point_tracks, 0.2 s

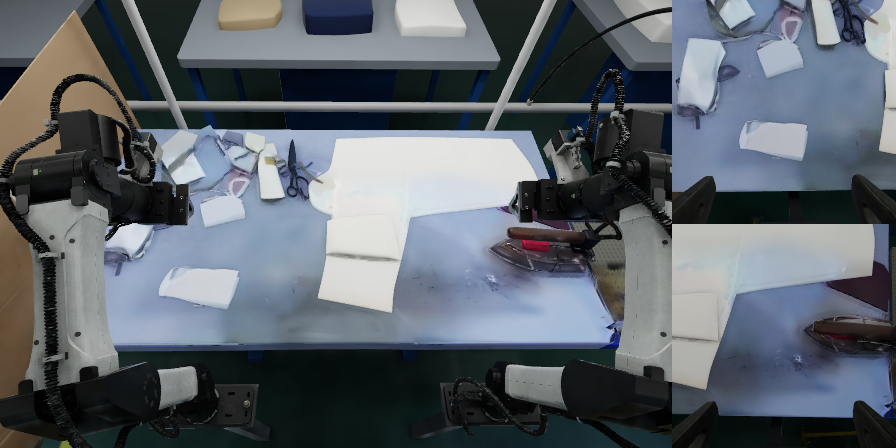R 369 -32 643, -3 7 100, 100 0 3, 94. L -311 -26 637, -1 9 100, 100 0 1, 94. Camera 825, 1 -56 -83
0: (588.8, 196.9, 0.523)
1: (508.9, 206.2, 0.641)
2: (570.9, 206.4, 0.644)
10: (122.9, 199.0, 0.518)
11: (194.3, 209.5, 0.638)
12: (130.5, 209.8, 0.637)

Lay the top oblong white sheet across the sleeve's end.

0: (583.7, 196.5, 0.530)
1: (515.0, 206.2, 0.647)
2: (554.2, 205.1, 0.651)
10: (128.1, 202.6, 0.527)
11: (186.5, 213.2, 0.647)
12: (145.9, 213.1, 0.646)
